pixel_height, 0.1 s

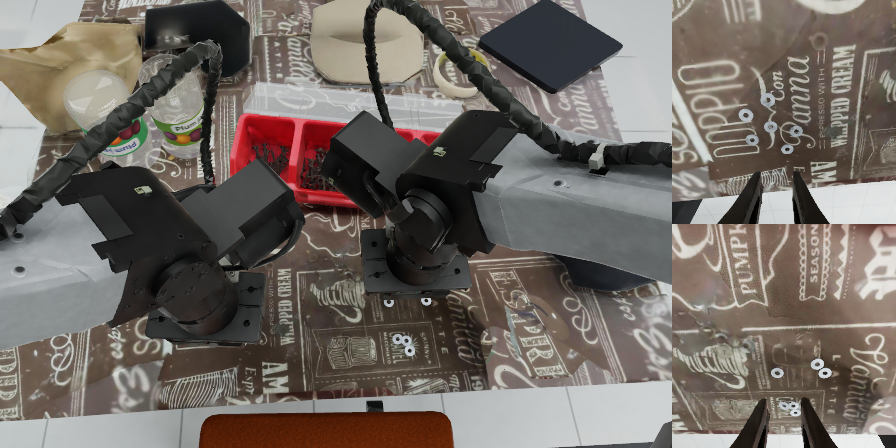R 84 508 165, -2 100 1, 100 1 6, 25. L -105 506 118, 1 100 2, 100 -1 -5, 24. Camera 559, 2 90 43, 100 -2 0

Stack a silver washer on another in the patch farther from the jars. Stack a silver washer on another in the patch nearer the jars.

R398293040498502498499 L229335041497499502499
